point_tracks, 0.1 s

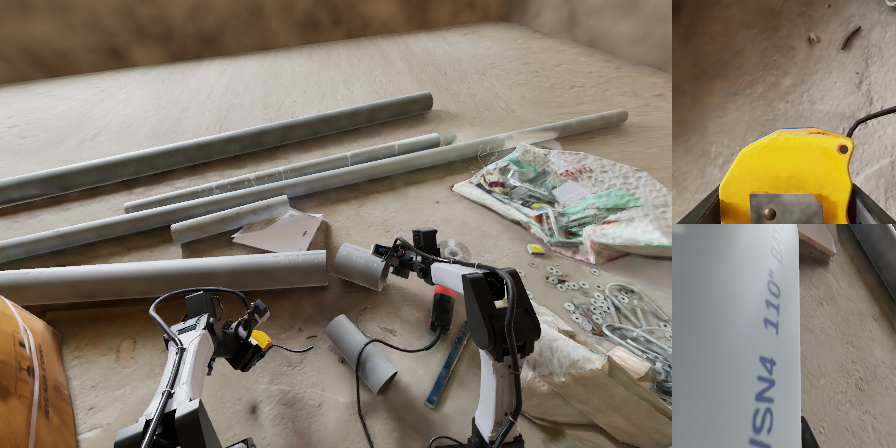R 160 109 974, -52 -1 85, 29 -94 17, 12. L -216 314 775, 33 39 86, 77 42 -48, 70. Camera 861, -4 -69 -72
0: (413.0, 262.2, 0.871)
1: (384.2, 262.5, 0.971)
2: (386.9, 253.1, 0.977)
10: (221.7, 343.8, 0.672)
11: (263.5, 357.0, 0.754)
12: (241.3, 335.6, 0.797)

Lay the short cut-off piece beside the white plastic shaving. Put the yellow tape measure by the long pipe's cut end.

0: (417.1, 262.4, 0.840)
1: (390.0, 257.9, 0.947)
2: (392.4, 252.0, 0.949)
10: (222.5, 334.1, 0.651)
11: (258.5, 340.4, 0.749)
12: (244.4, 330.5, 0.769)
